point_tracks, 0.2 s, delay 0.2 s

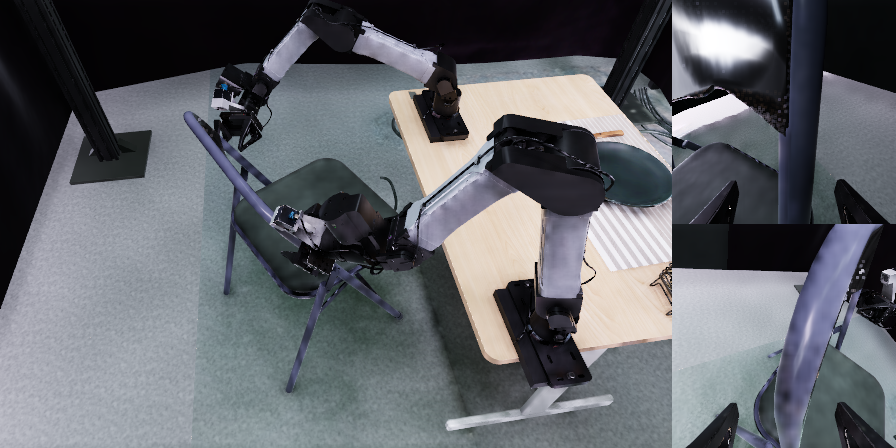R -77 24 865, -73 -7 68, 34 -90 27, 70. L -270 -197 1175, -27 85 -45, -91 -8 41, 70. Camera 761, 0 -64 -77
0: (342.1, 243.5, 0.783)
1: (285.5, 259.1, 0.852)
2: (303.3, 215.3, 0.877)
10: (246.4, 111.1, 1.229)
11: (215.3, 146.1, 1.194)
12: (244.4, 146.4, 1.157)

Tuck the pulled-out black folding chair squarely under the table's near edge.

0: (336.5, 241.9, 0.795)
1: (280.9, 257.6, 0.863)
2: (298.5, 214.8, 0.889)
10: (243.3, 114.9, 1.218)
11: (211.2, 150.4, 1.186)
12: (239.8, 151.9, 1.149)
